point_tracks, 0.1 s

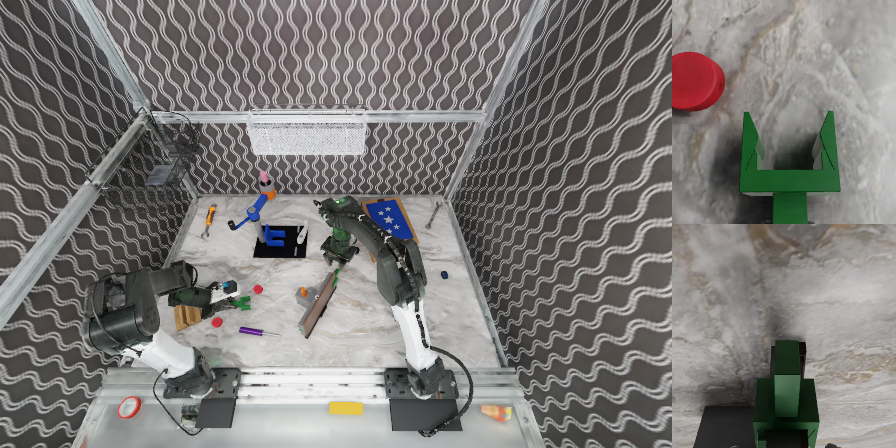R 0 140 880, -12 76 63, 89 37 -27, 34. L -339 267 879, 64 38 67, 20 75 -63, 12. Camera 883, 1 -62 -79
0: (340.7, 239.9, 0.804)
1: (328.6, 262.8, 0.888)
2: (343.2, 269.6, 0.873)
10: (198.1, 297.5, 0.799)
11: (233.6, 309.3, 0.869)
12: (234.0, 300.3, 0.889)

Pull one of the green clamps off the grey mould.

0: (340.7, 239.8, 0.804)
1: (328.7, 262.8, 0.887)
2: (343.1, 269.5, 0.873)
10: (198.8, 298.2, 0.804)
11: (236.0, 305.8, 0.876)
12: (236.1, 300.1, 0.888)
